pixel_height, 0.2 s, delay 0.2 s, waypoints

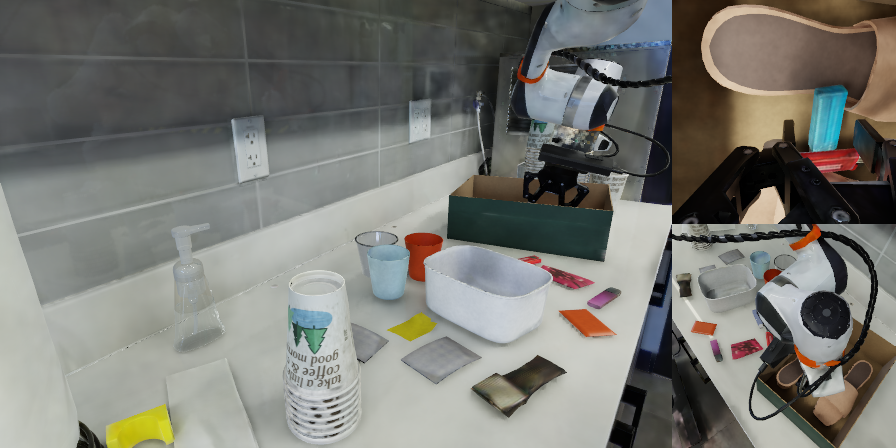R 479 316 932, -17 98 12, -89 -21 41, 45. Camera 373, -1 32 95, 100 4 0

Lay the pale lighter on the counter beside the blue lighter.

R540217050502501502499
